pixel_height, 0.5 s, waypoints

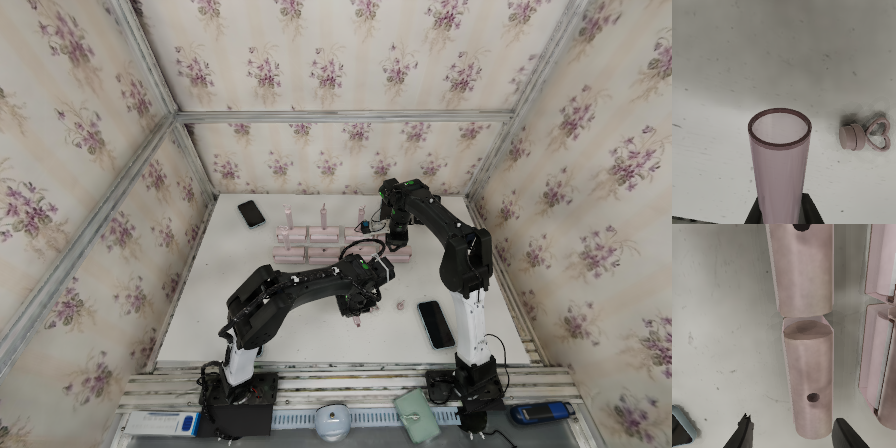R 199 760 540, 0 100 0, 10 0 99, 47. L 62 804 327, 1 100 5, 96 -2 29, 19. Camera 875, 1 77 63, 100 -1 0

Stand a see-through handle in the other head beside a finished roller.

R393244115500500500499 L346283110535519505495
